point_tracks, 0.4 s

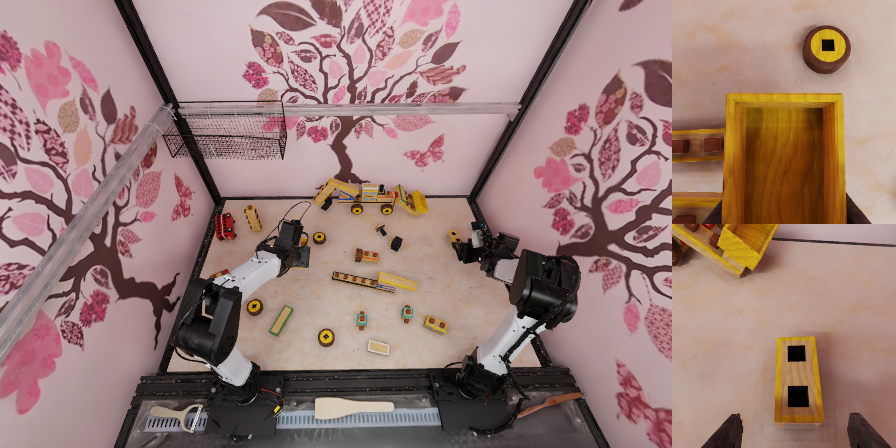R 471 72 1009, -20 -31 93, 97 -17 16, 59. L -131 108 934, 8 8 99, 99 8 -9, 52. Camera 887, 0 -63 -77
0: (485.5, 257.0, 0.897)
1: (452.9, 245.2, 1.002)
2: (472.0, 241.3, 1.015)
10: (289.3, 256.5, 0.815)
11: (308.4, 256.2, 0.931)
12: (287.9, 254.4, 0.938)

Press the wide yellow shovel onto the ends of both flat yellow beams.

0: (486.4, 255.0, 0.895)
1: (453.6, 242.5, 1.000)
2: (473.1, 238.4, 1.011)
10: (282.6, 259.0, 0.829)
11: (298.9, 259.8, 0.947)
12: (282.5, 258.6, 0.949)
